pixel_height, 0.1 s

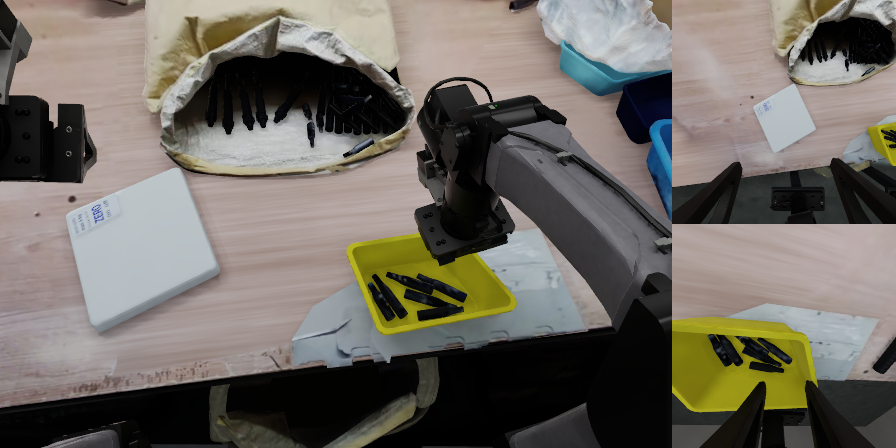R 172 594 279, 12 99 0, 95 -11 31, 42. L -282 397 287, -2 89 46, 100 1 2, 92. Camera 698, 2 88 47, 100 -2 0

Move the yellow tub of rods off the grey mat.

R442257117505504494499 L038153301
